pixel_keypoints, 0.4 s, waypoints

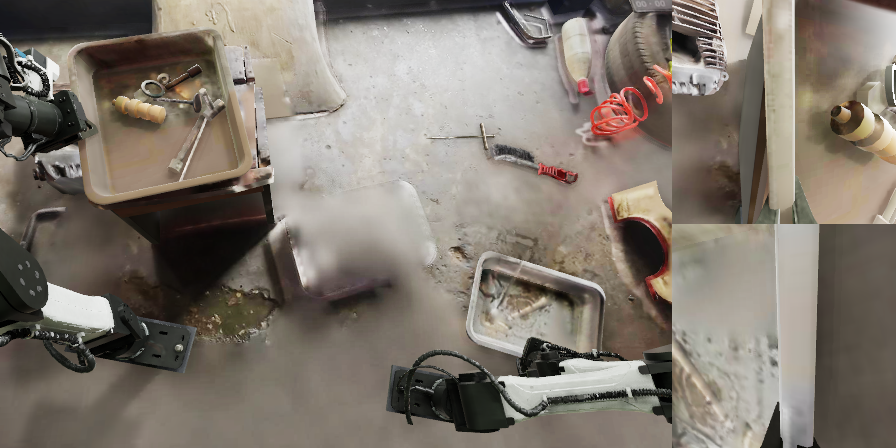R 479 319 1026, 25 7 97, -30 95 1, 6. L -425 -162 721, 15 -8 99, 93 -32 -17, 6. Camera 1057, 10 -30 -95

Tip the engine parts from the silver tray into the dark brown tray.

R695715511682690512680701511 L205363532272383525262390525
